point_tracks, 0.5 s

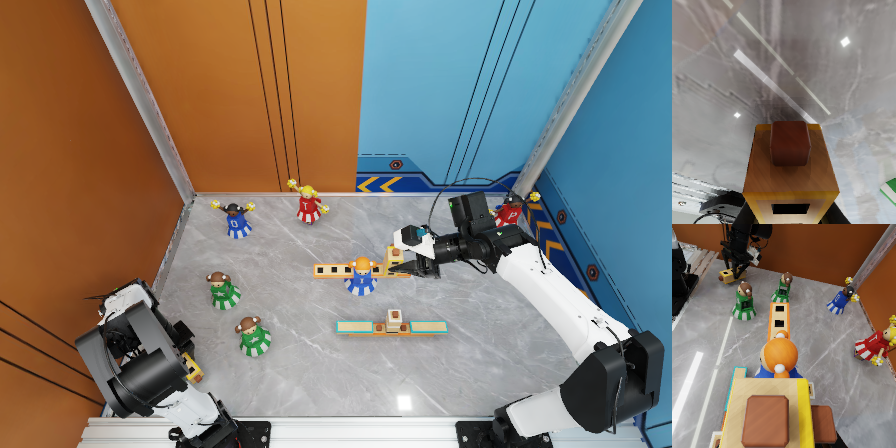R 126 77 751, -86 22 45, 0 -89 45, 43. L -363 334 827, 20 76 62, 67 -57 49, 31. Camera 883, 0 -64 -77
0: (449.2, 248.6, 0.696)
1: (394.6, 272.9, 0.736)
2: (392.5, 245.9, 0.765)
10: (159.5, 334.7, 0.753)
11: (194.5, 354.7, 0.840)
12: (175.7, 371.1, 0.815)

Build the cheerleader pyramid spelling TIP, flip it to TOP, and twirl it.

0: (443.0, 216.1, 0.746)
1: (392.0, 236.2, 0.786)
2: (391.1, 229.3, 0.798)
10: (156.5, 330.8, 0.715)
11: (186.7, 358.2, 0.793)
12: (178.9, 364.7, 0.783)
